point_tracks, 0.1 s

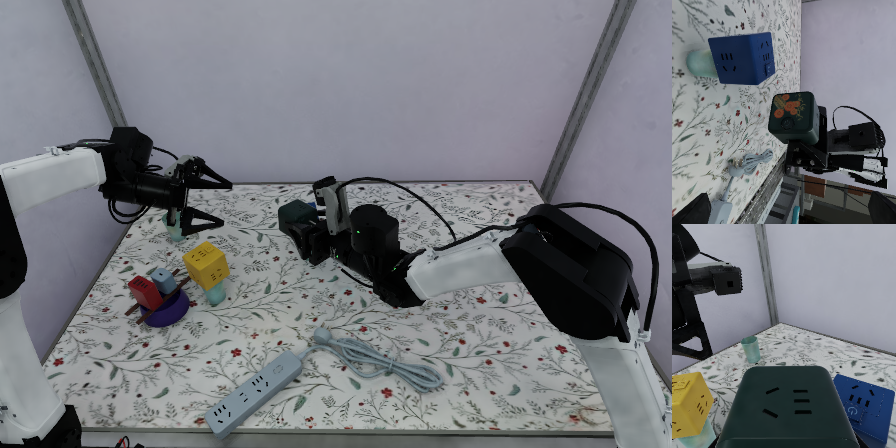R -67 -5 737, -73 -40 55, 68 -38 62, 58. L -215 -37 719, 93 18 31, 34 -71 -61, 93. Camera 650, -2 -76 -65
0: (347.8, 248.5, 0.671)
1: (285.9, 229.5, 0.713)
2: (315.6, 214.2, 0.761)
10: (152.7, 191.3, 0.682)
11: (226.6, 180.9, 0.685)
12: (217.3, 225.6, 0.754)

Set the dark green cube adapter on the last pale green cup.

0: (347.3, 239.5, 0.660)
1: (287.6, 214.1, 0.700)
2: (311.7, 202.5, 0.739)
10: (163.9, 192.8, 0.696)
11: (231.1, 173.5, 0.678)
12: (231.5, 223.4, 0.748)
